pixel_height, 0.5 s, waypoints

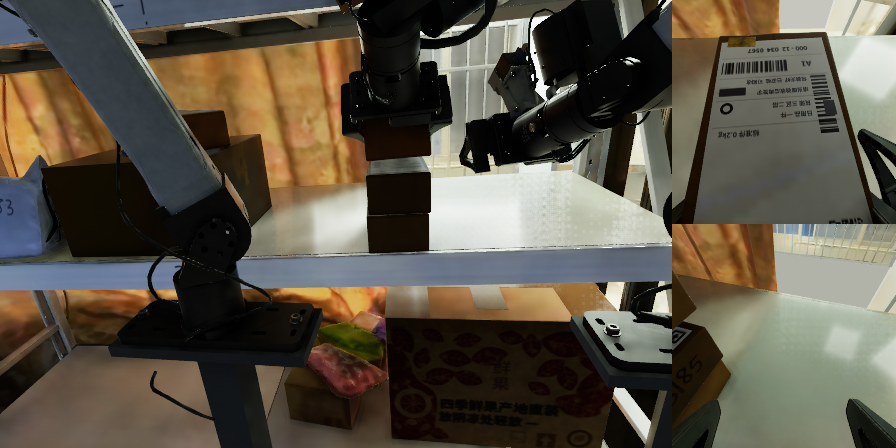R 225 125 571, -19 42 89, 98 1 21, 92. L 75 74 530, 12 65 75, 99 -3 -14, 82. Camera 236, -3 35 94, 100 9 0

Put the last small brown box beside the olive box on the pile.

R494154111500500500501 L395147142502499503460
